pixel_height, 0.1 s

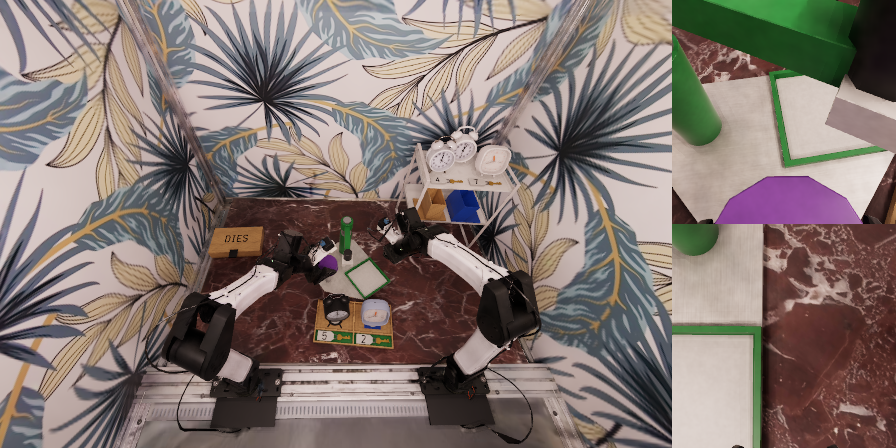R 213 766 478, -24 91 35, 82 0 57, 35. L -8 754 421, 74 58 34, 43 -1 -90, 66. Camera 887, 2 79 62, 100 -3 0

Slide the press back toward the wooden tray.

R390252121500500500501 L329263135497500510486
